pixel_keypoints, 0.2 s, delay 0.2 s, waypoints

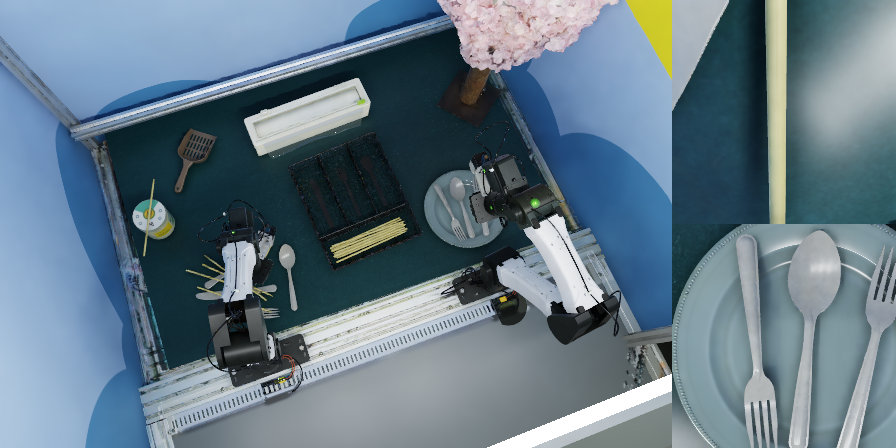R 341 -52 1247, -12 -7 99, 94 -32 9, 22. L -213 131 1352, -4 37 93, 91 39 -12, 15. Camera 1364, 0 -30 -95

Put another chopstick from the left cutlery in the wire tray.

R665469500633472500652462500 L413558515426584513412575514
